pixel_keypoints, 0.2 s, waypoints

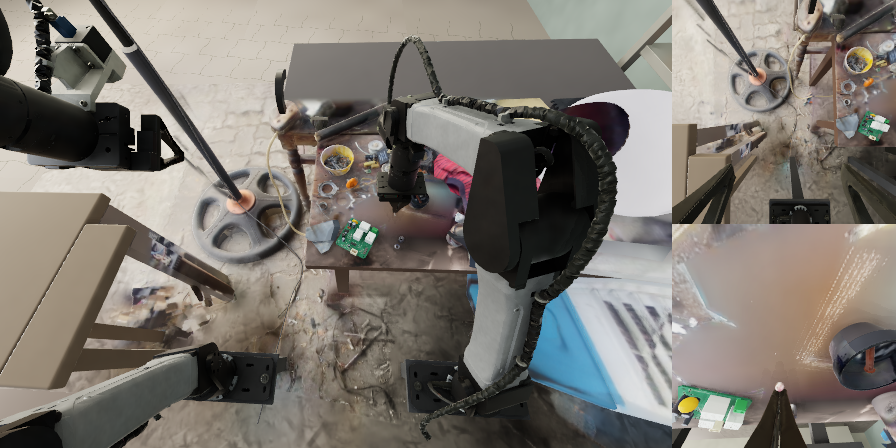R 144 -39 604, 6 58 82, 100 2 -9, 2. L -265 -95 341, 5 -4 100, 100 3 -5, 93. Camera 559, -4 -45 -89

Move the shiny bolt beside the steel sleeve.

R568425511556483501563483503 L199349500
